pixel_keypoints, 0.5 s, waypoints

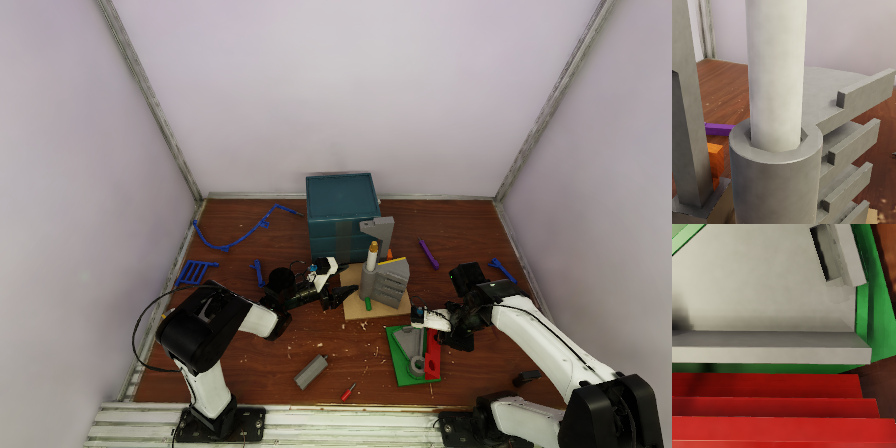R 269 287 799, -21 59 78, 23 -74 63, 17. L 33 141 827, 93 -26 25, 36 71 -61, 63. Camera 874, 0 -64 -77

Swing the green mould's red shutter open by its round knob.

R645655519613683519612665512 L469601500520602498506559503
